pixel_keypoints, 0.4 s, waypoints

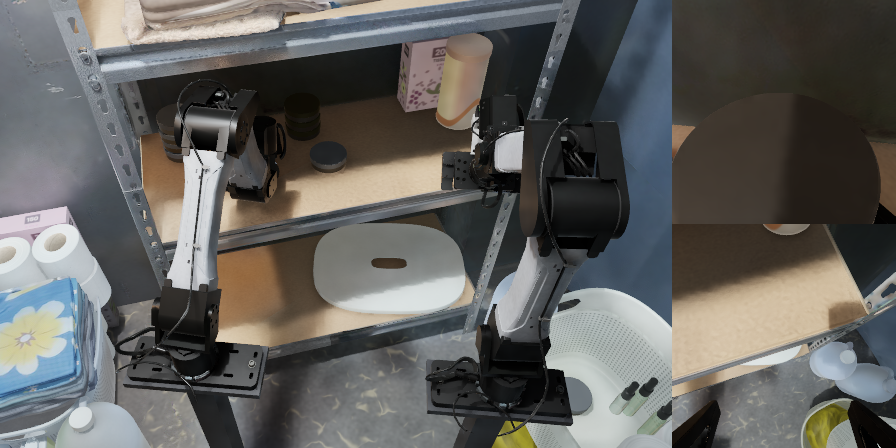R 259 -86 1075, 3 6 100, 100 4 -3, 94. L -207 -198 1263, -37 -52 77, 93 -27 26, 90. Camera 823, 0 -67 -74

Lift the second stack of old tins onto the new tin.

R672448507623460505686461507 L421400500428358498385372501
